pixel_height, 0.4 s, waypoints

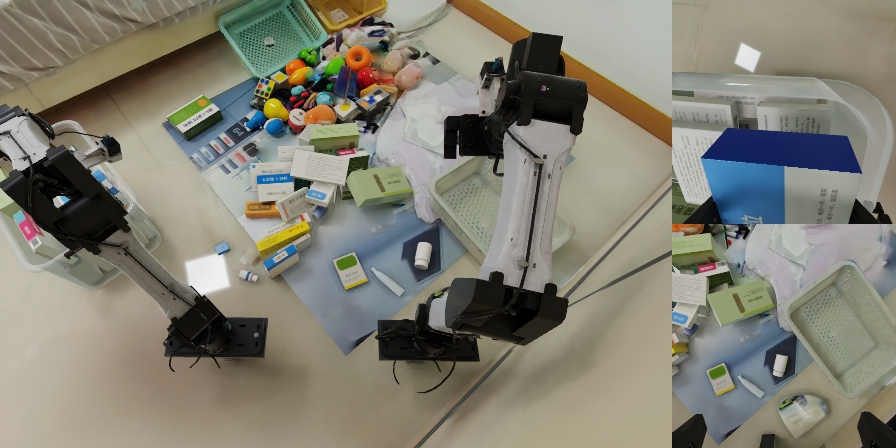R 248 527 439, 3 88 48, 100 -2 -3, 94. L -564 731 482, -4 98 18, 70 15 -70, 69. Camera 998, 0 88 47, 100 0 0

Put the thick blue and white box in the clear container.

R476146471500500500501 L101198229499500499460
